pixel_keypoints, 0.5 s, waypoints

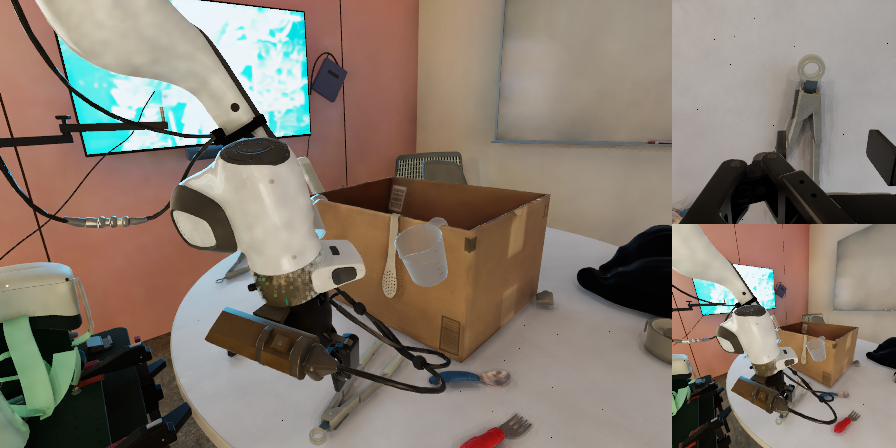R -23 223 526, 16 87 47, -85 -12 51, 63. Camera 460, -5 -96 -29

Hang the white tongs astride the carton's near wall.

R477706555514801554471772546
